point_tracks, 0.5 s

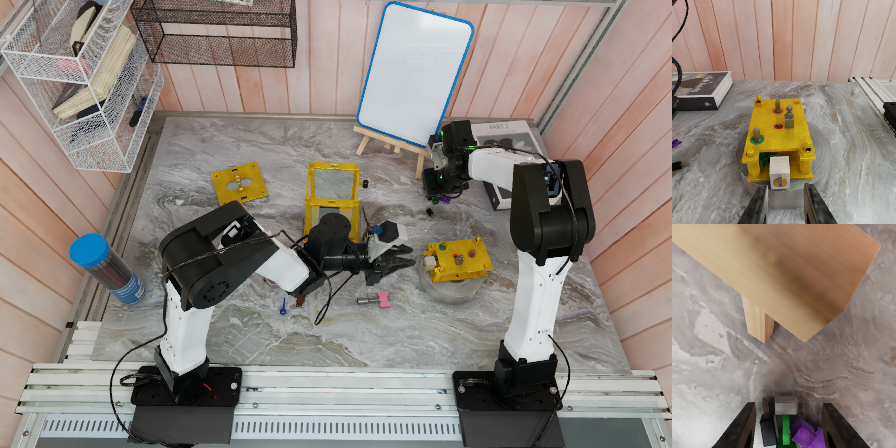R 251 -94 1035, -11 13 99, 98 -17 13, 40. L 147 66 816, 98 2 21, 10 85 -53, 23. Camera 839, 2 -54 -84
0: (452.0, 175.8, 0.917)
1: (422.5, 189.2, 1.031)
2: (444.6, 185.6, 1.039)
10: (351.0, 256.6, 0.791)
11: (410.5, 266.1, 0.805)
12: (406.4, 247.2, 0.828)

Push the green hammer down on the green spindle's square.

0: (449.4, 177.9, 0.923)
1: (420.4, 191.5, 1.037)
2: (442.2, 188.1, 1.045)
10: (351.0, 256.5, 0.791)
11: (410.6, 266.2, 0.805)
12: (406.4, 247.0, 0.828)
